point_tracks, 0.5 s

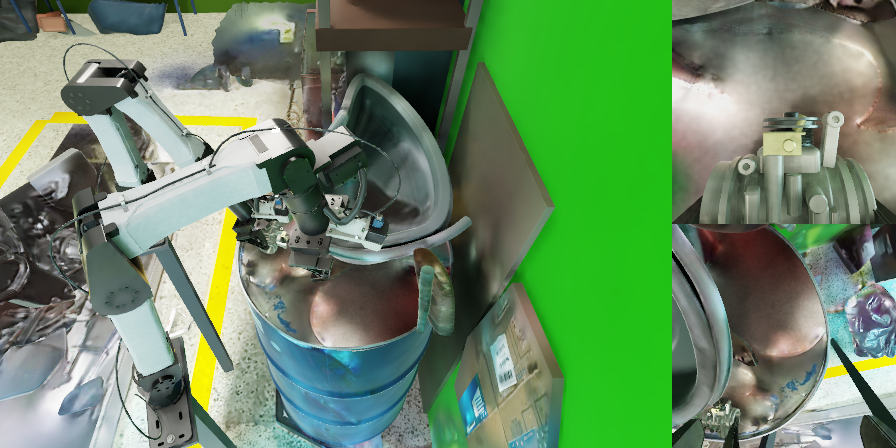R -10 45 701, 24 57 78, -24 82 -52, 91. L -170 26 1039, 49 64 59, -22 75 -63, 77. Camera 858, 0 -64 -77
0: (309.6, 208.2, 0.607)
1: (337.8, 223.8, 0.730)
2: (321.7, 278.6, 0.672)
10: (240.1, 203.0, 0.969)
11: (263.5, 249.2, 1.009)
12: (275.7, 220.3, 1.070)

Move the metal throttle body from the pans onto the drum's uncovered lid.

0: (309.6, 208.2, 0.608)
1: (337.9, 223.6, 0.731)
2: (321.6, 278.8, 0.672)
10: (241.8, 205.7, 0.974)
11: (263.5, 253.9, 1.011)
12: (277.3, 220.5, 1.081)
